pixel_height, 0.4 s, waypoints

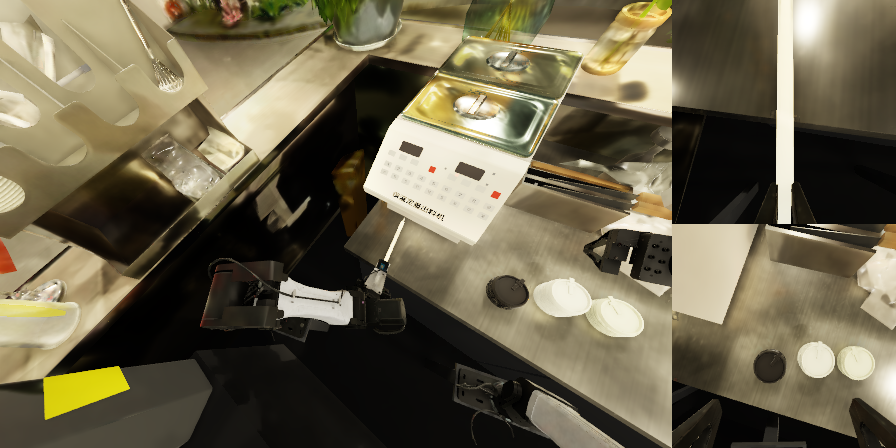R 425 410 118, 15 88 44, 95 -1 -31, 95. L 18 715 150, 23 79 56, 88 8 -47, 11. Camera 729, -13 88 46, 99 15 0

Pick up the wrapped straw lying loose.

R629256319500500500501 L377288026484495500489
